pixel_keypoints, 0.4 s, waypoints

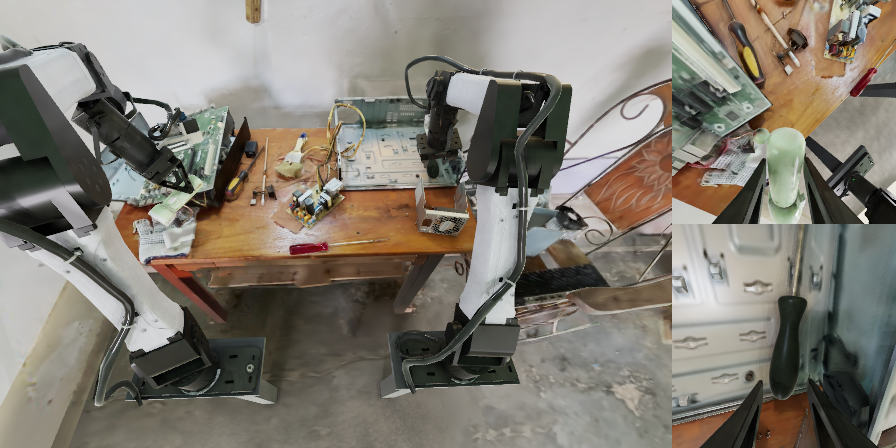R 273 -171 760, 21 40 89, 98 -13 -17, 43. L -322 -80 576, 35 52 78, 77 32 -56, 35. Camera 560, 2 -58 -81

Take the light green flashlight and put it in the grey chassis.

R594345397571393420599389423 L323375545380431535376432504
